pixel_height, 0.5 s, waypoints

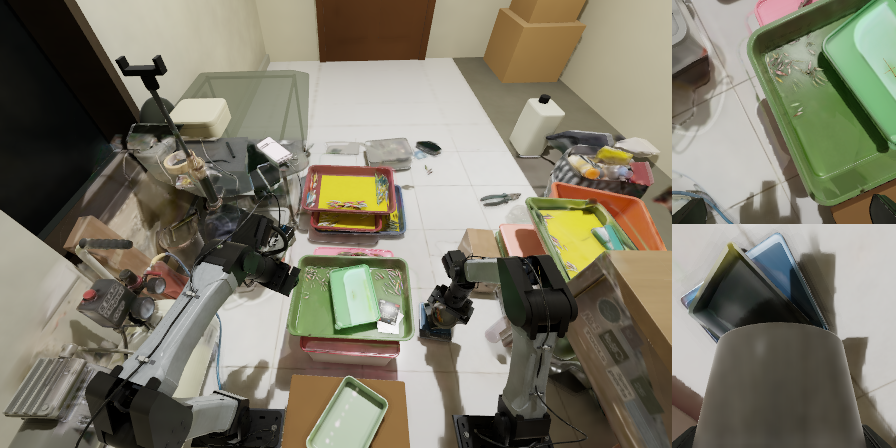R 330 915 390, -5 100 -7, 78 -1 -63, 81. L -163 637 379, 19 90 38, 89 0 -45, 91. Camera 1041, -2 76 65, 100 3 0

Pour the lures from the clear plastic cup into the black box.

R446296129527481481496 L280275404500500500501
